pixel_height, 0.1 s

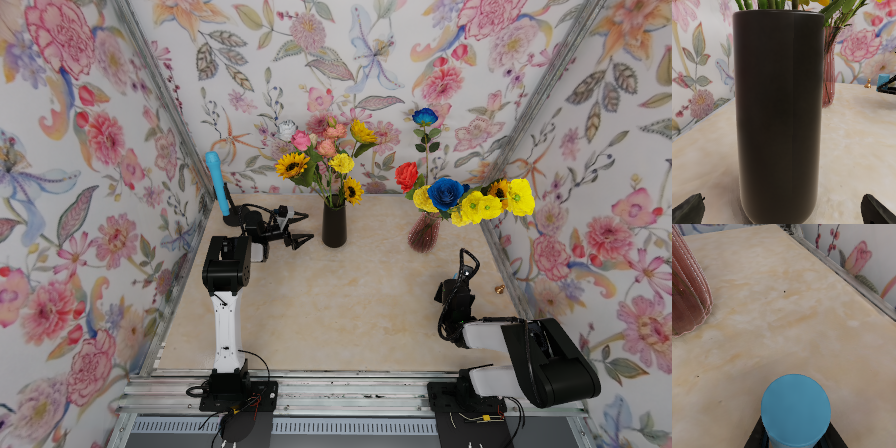R 400 828 428, 42 44 80, 89 -4 -44, 29. L -93 767 618, 97 0 26, 26 -1 -97, 92. Camera 881, 1 77 63, 100 -1 0

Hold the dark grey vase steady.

R466283063507519499494 L308227111499500500501
